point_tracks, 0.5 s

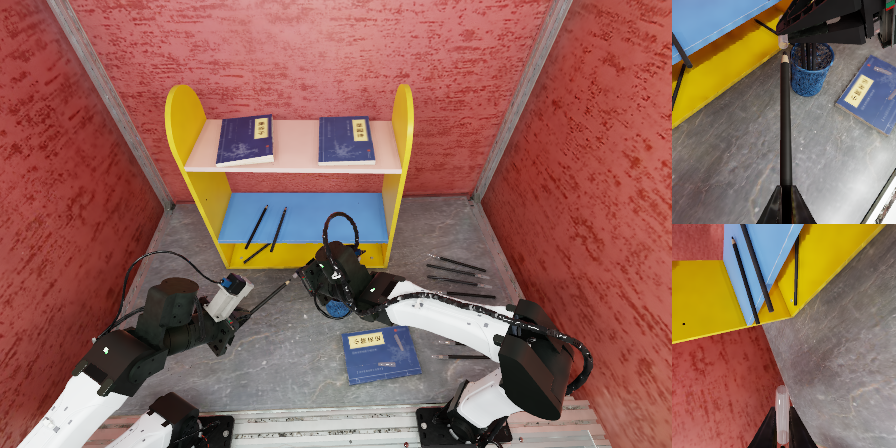R -82 114 751, -65 -7 75, 38 83 41, 9. L -193 195 674, 52 2 85, 73 51 -46, 7. Camera 855, 0 -66 -75
0: (334.5, 283.3, 0.660)
1: (298.8, 267.7, 0.745)
2: (304.0, 277.1, 0.757)
10: (193.5, 330.8, 0.572)
11: (248.7, 320.0, 0.668)
12: (241.1, 311.8, 0.681)

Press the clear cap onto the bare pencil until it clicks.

0: (330.1, 287.5, 0.653)
1: (296.0, 272.5, 0.741)
2: (299.6, 279.1, 0.749)
10: (193.7, 331.2, 0.572)
11: (247.6, 319.2, 0.670)
12: (242.0, 313.2, 0.679)
